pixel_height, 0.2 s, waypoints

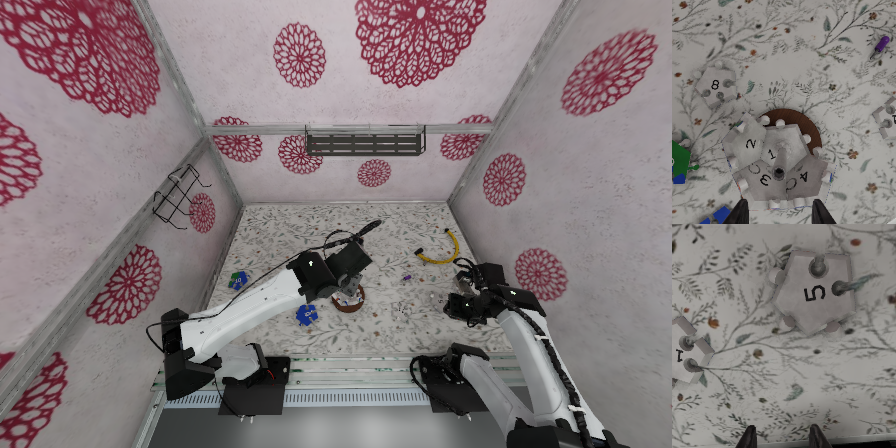R 370 690 206, -10 97 20, 96 14 -22, 29. L 32 570 274, 26 85 46, 87 0 -49, 35. Camera 799, 0 77 64, 100 0 0

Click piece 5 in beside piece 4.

R453310110505519510496 L347275228500500500501
